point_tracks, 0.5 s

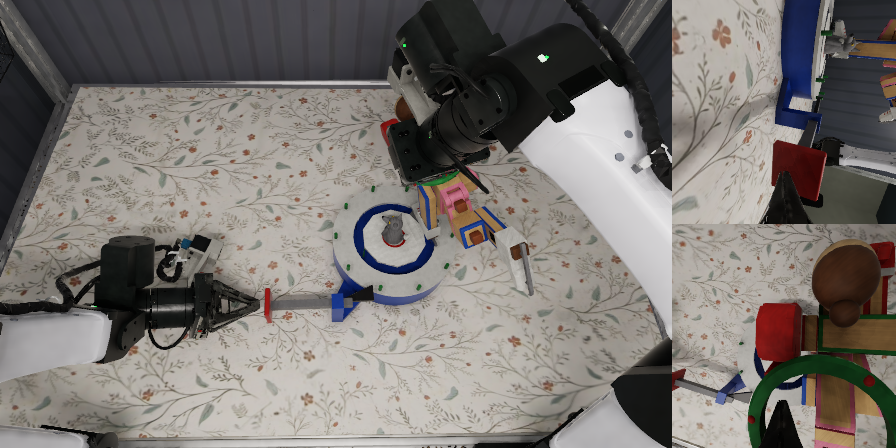R 98 -80 561, -16 10 98, 94 -30 19, 0. L -128 123 674, 92 3 39, 35 -50 -79, 0. Camera 709, 2 -49 -87
0: (453.6, 132.5, 0.443)
1: (406.3, 163.1, 0.559)
2: (420.5, 158.8, 0.563)
10: (167.9, 308.0, 0.628)
11: (253.2, 302.4, 0.667)
12: (250.6, 307.1, 0.682)

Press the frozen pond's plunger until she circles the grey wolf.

0: (453.5, 132.3, 0.443)
1: (406.3, 163.1, 0.559)
2: (420.5, 158.8, 0.563)
10: (196.9, 307.8, 0.626)
11: (280.8, 301.8, 0.664)
12: (277.6, 306.5, 0.680)
